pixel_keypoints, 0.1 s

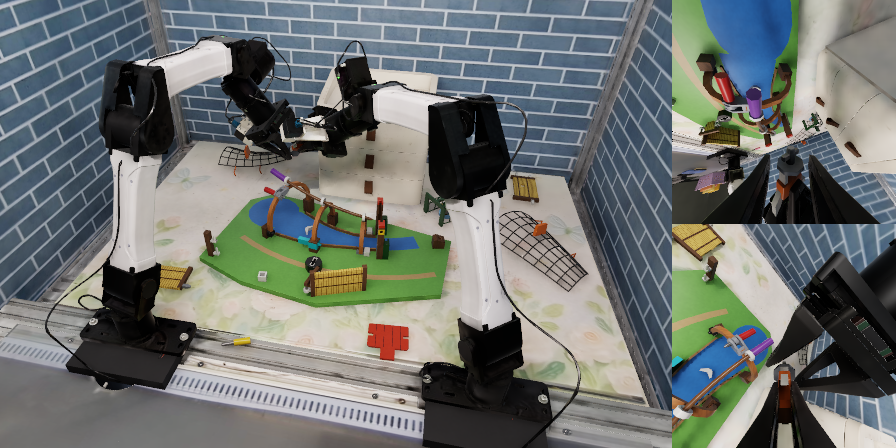R -71 -168 998, -73 23 65, -21 -97 12, 11. L -99 -167 1017, 56 65 52, 42 -76 49, 41. Camera 704, 0 -79 -62

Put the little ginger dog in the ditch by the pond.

R508353500469392501467379500 L413316490457367490441397486
